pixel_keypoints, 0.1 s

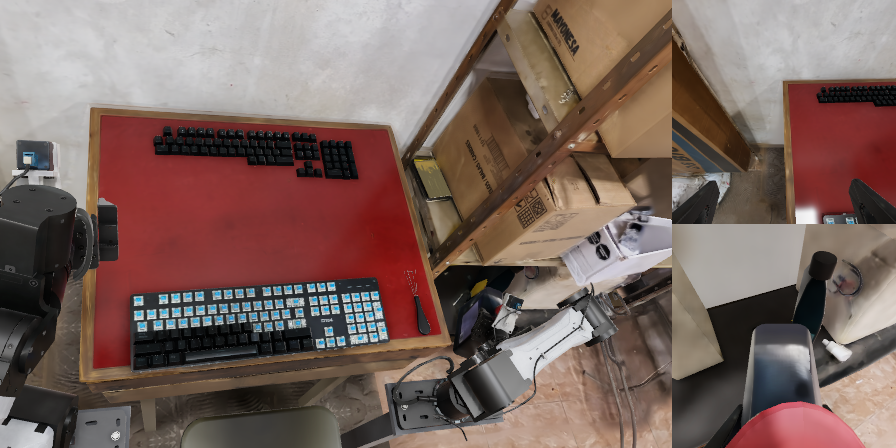R 404 240 1343, 13 -40 91, 93 37 3, 52. L -336 -21 622, -30 -50 82, 94 0 34, 94. Camera 1325, 29 -48 -83

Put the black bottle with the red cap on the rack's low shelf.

R653681500636631497648637499 L207557500277475501167474498
